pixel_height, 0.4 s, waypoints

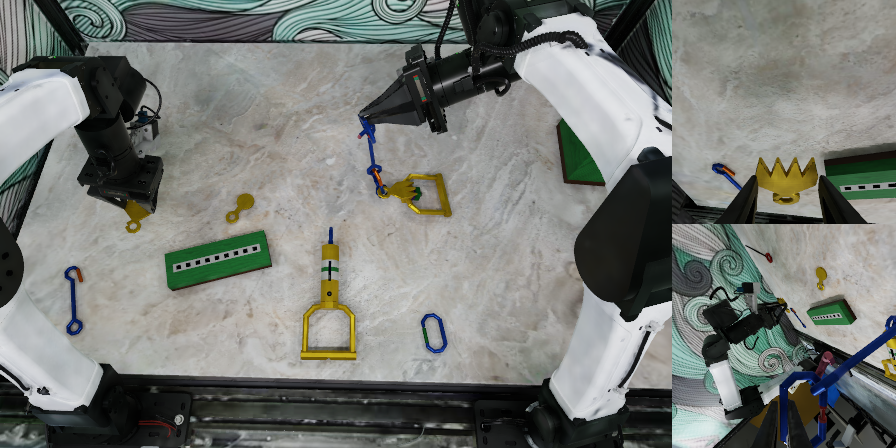R 40 463 377, -90 42 -10, 41 76 -50, 6. L -335 617 327, -13 98 -14, 99 11 -11, 43. Camera 698, -2 91 42, 100 2 0

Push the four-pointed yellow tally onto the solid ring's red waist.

R372114236500500500494 L152195127505558520457
